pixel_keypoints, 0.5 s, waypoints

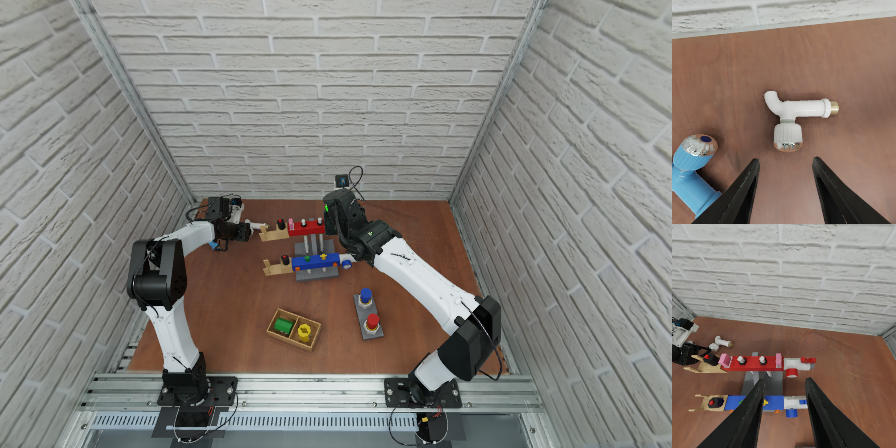R 13 -37 776, -11 -34 93, 99 -10 8, 40. L -357 30 1057, 8 8 99, 99 10 -9, 53. Camera 889, 0 -64 -77

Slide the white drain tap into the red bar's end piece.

R511503500493482500516479500 L398510547422514541401511543
